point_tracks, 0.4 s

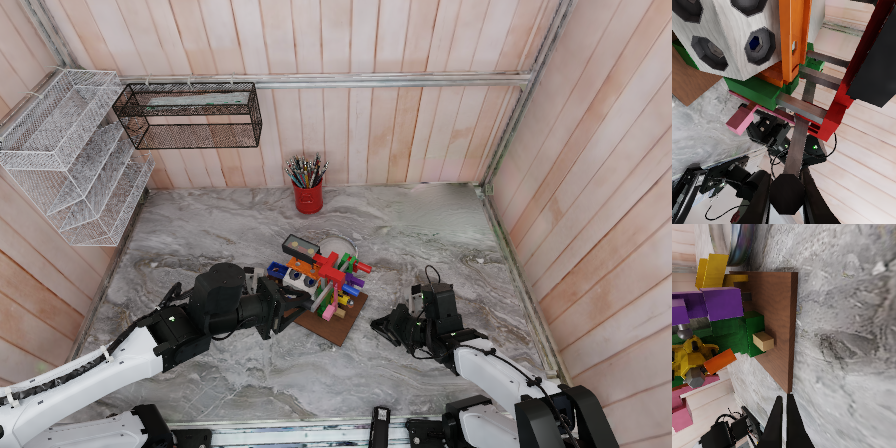R 96 236 838, -70 7 71, 53 72 45, 1. L -66 153 708, 80 -4 59, 24 -89 -39, 21. Camera 858, -1 -63 -77
0: (421.7, 332.2, 0.753)
1: (374.8, 322.1, 0.833)
2: (379.1, 327.5, 0.842)
10: (244.9, 312.8, 0.637)
11: (305.0, 293.1, 0.700)
12: (300.7, 309.6, 0.716)

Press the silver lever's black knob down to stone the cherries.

0: (421.7, 332.2, 0.753)
1: (374.7, 322.0, 0.833)
2: (379.1, 327.5, 0.843)
10: (245.1, 312.6, 0.636)
11: (304.3, 295.7, 0.702)
12: (301.7, 306.1, 0.712)
